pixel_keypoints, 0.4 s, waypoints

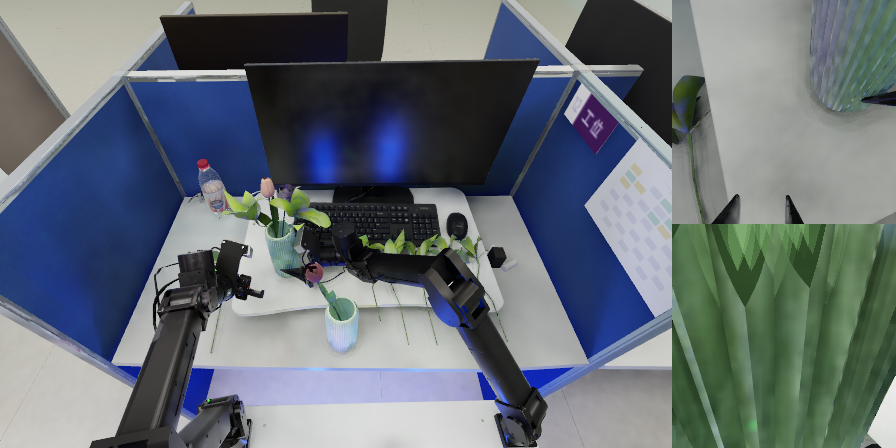R -133 95 903, -97 9 22, 8 -76 65, 72. L -233 134 808, 14 -4 99, 96 25 -12, 24. Camera 854, -2 -64 -77

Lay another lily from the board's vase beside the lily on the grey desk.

R494547500449571503455533497 L395615463432570444412558445
